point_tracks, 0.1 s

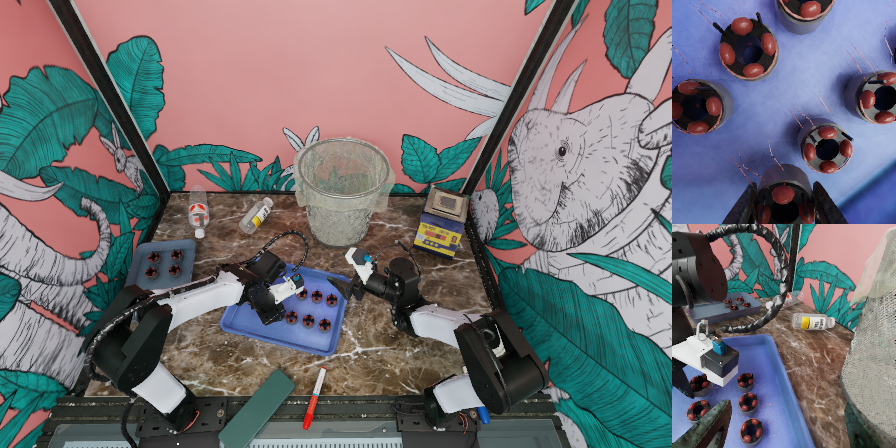R 9 117 846, -85 -32 43, 52 -69 51, 80. L -168 251 900, 20 53 83, 57 62 -53, 35. Camera 900, 4 -63 -77
0: (380.1, 285.6, 0.795)
1: (329.7, 282.2, 0.821)
2: (348.7, 254.0, 0.872)
10: (260.4, 298.2, 0.800)
11: (281.7, 319.8, 0.885)
12: (272.4, 304.8, 0.914)

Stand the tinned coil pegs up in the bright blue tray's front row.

0: (380.1, 285.6, 0.795)
1: (329.6, 282.3, 0.821)
2: (348.8, 254.0, 0.872)
10: (260.6, 300.8, 0.810)
11: (278.9, 319.6, 0.900)
12: (271.9, 308.1, 0.921)
